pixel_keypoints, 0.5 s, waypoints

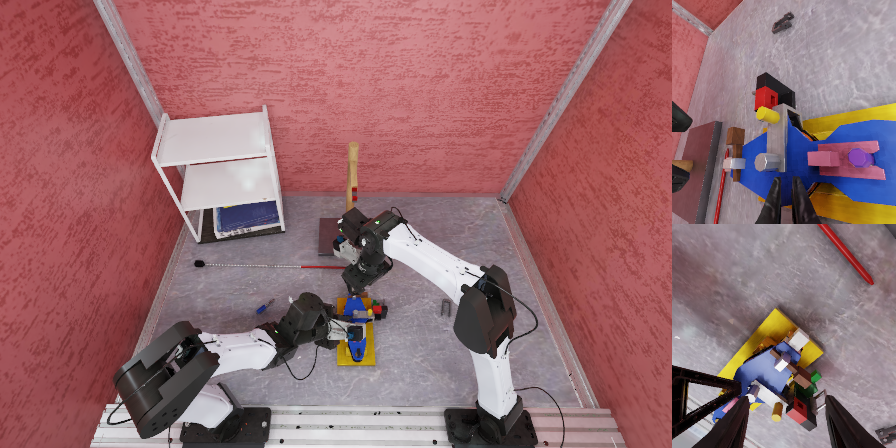R 64 161 863, -15 63 76, 73 -45 51, 58. L 30 250 855, 72 2 69, 2 100 -4, 8. Camera 901, 1 -63 -77

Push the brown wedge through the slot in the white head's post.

R531556503511597518541587490 L475658502511655503510635504
